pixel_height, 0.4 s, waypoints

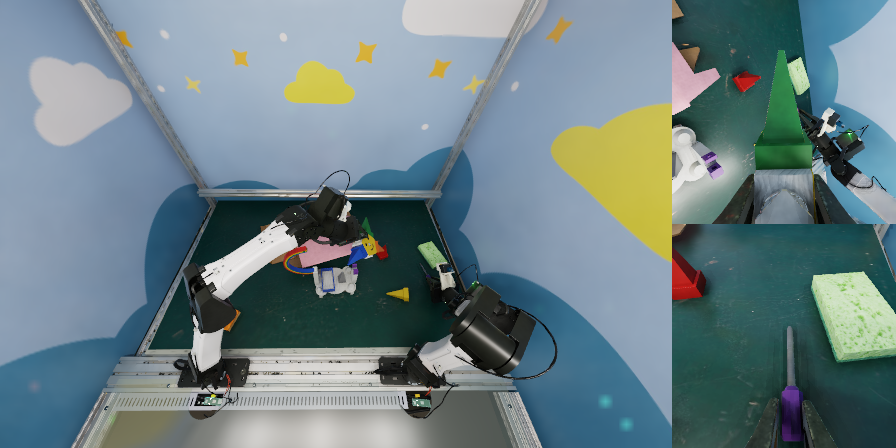R 389 770 348, -19 51 84, 97 -2 22, 15. L 84 533 385, 71 65 26, 70 -70 -13, 38. Camera 800, 1 78 63, 100 -2 0

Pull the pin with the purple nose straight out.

R429280033506494505494 L357224256478478480462
